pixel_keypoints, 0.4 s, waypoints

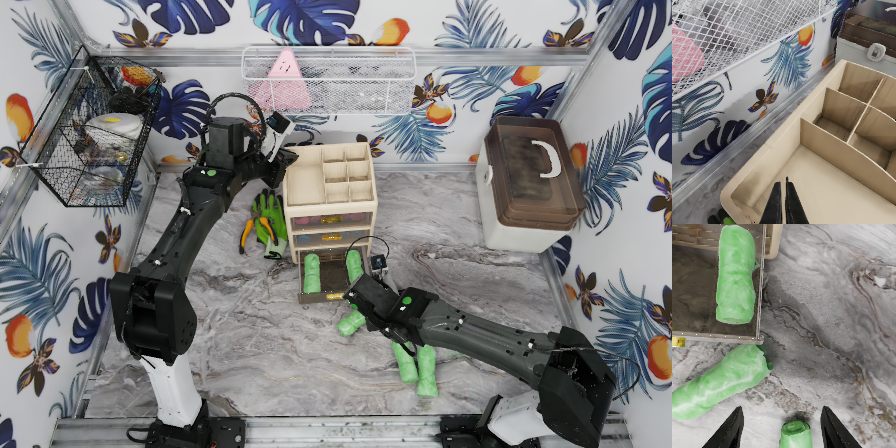R 112 178 882, 5 2 100, 98 -21 -4, 53. L -99 -149 881, 63 -28 72, 69 62 -36, 5. Camera 944, 1 -56 -83

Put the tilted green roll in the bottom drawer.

R593718442558700443593689456 L415423518460419519452409523
